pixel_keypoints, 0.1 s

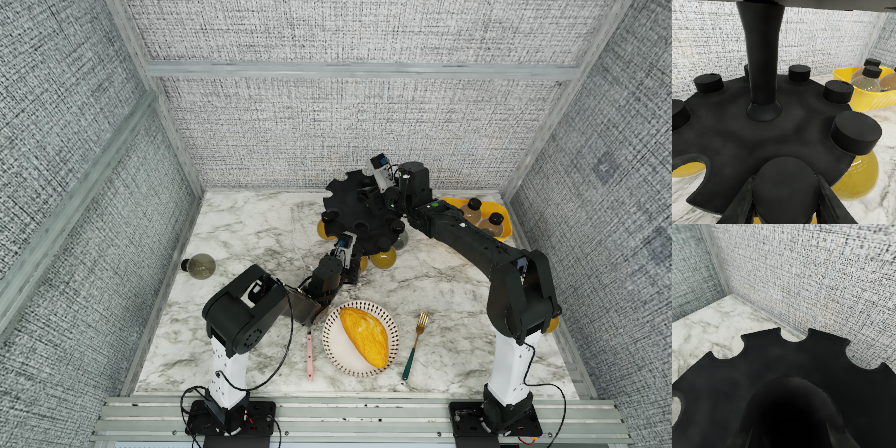R 83 -97 901, -60 -30 74, 76 -49 42, 38. L 52 78 931, 46 -53 71, 88 32 -34, 40. Camera 888, 0 -63 -77

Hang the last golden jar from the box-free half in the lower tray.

R561464500523454502536442498 L505582493525541504508535495
